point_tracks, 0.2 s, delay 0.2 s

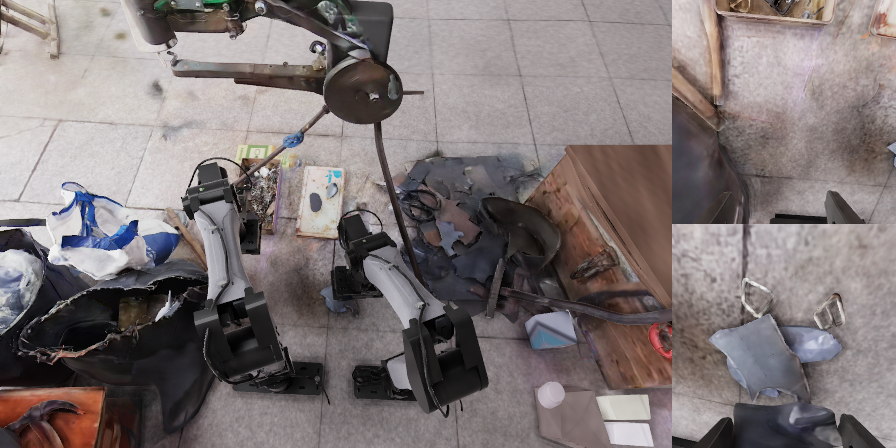R 38 162 928, -14 47 87, 99 -2 17, 67. L -211 57 876, -1 40 92, 100 -4 2, 59. Camera 965, 1 -46 -89
0: (362.0, 274.3, 0.823)
1: (333.8, 293.1, 0.920)
2: (369.5, 291.4, 0.935)
10: (228.9, 228.6, 0.766)
11: (259.5, 248.6, 0.877)
12: (224.3, 249.9, 0.875)

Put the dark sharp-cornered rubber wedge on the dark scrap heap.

0: (363.1, 274.0, 0.811)
1: (343.2, 292.8, 0.912)
2: (362.1, 291.9, 0.920)
10: (229.0, 228.6, 0.765)
11: (259.7, 248.6, 0.877)
12: (224.2, 249.8, 0.875)
